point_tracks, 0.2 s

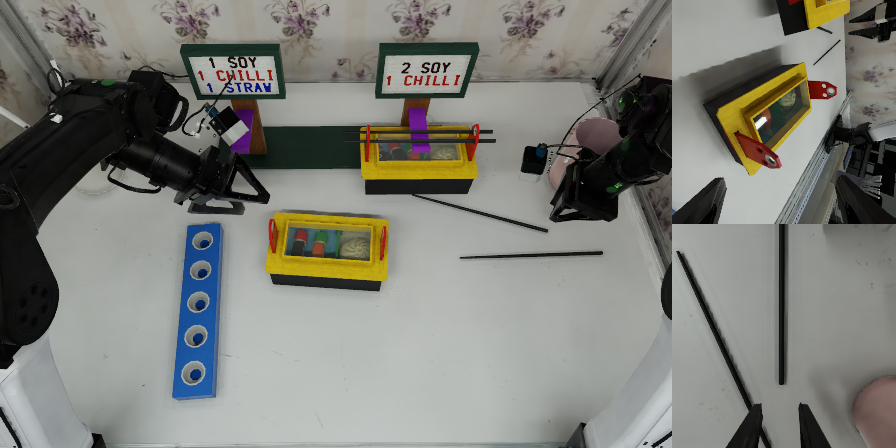R 362 -25 752, -24 40 88, 31 -83 46, 24. L -129 -33 678, 79 39 47, 56 -16 -81, 80. Camera 717, 0 -49 -87
0: (616.3, 171.4, 0.646)
1: (557.5, 219.8, 0.741)
2: (559.9, 197.7, 0.762)
10: (169.2, 164.3, 0.621)
11: (262.6, 194.6, 0.638)
12: (234.6, 208.0, 0.718)

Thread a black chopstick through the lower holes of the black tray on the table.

0: (616.3, 171.5, 0.646)
1: (557.5, 219.9, 0.741)
2: (559.9, 197.7, 0.762)
10: (162.6, 160.4, 0.606)
11: (260.8, 182.6, 0.616)
12: (235.4, 202.1, 0.700)
